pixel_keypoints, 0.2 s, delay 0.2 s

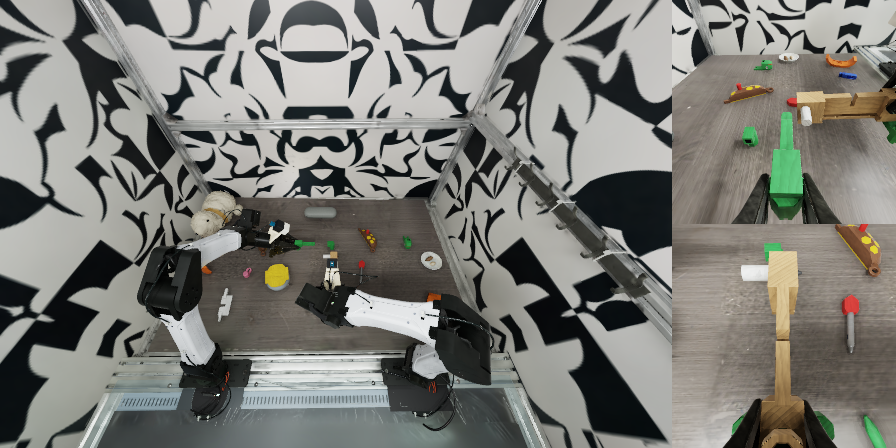R -10 216 714, 1 -4 100, 100 0 -1, 26. L -149 77 788, 95 17 26, 3 79 -61, 21. Camera 801, 1 -63 -78

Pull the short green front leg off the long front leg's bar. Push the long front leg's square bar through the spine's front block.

R497615485495590487501590487 L432535533464547534465540517
